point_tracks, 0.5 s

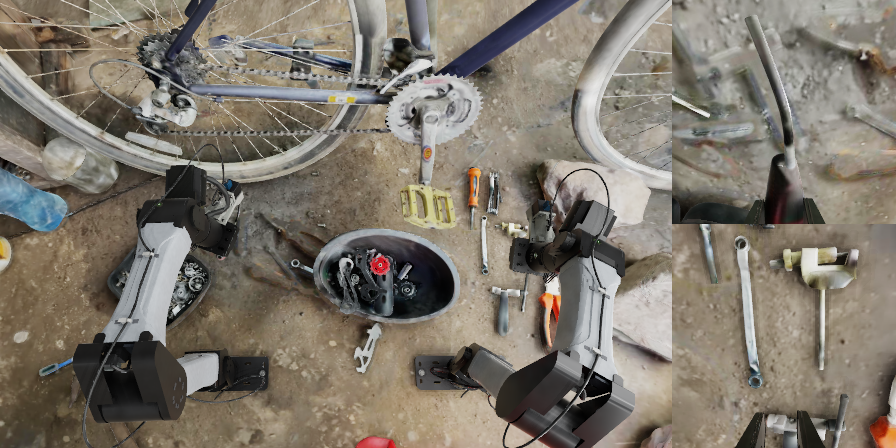R 392 72 830, -1 9 100, 99 16 0, 20. L -239 32 836, 10 18 98, 93 34 -16, 22. Camera 910, 1 -31 -95
0: (549.5, 257.7, 0.711)
1: (508.9, 256.2, 0.830)
2: (527.2, 259.1, 0.830)
10: (201.0, 230.0, 0.719)
11: (234.1, 242.3, 0.833)
12: (216.9, 235.4, 0.840)

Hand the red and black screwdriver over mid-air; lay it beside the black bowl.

0: (540.6, 263.7, 0.676)
1: (490.2, 252.9, 0.790)
2: (507.2, 257.7, 0.798)
10: (208.2, 234.9, 0.709)
11: (246.7, 240.4, 0.819)
12: (238.8, 238.2, 0.826)
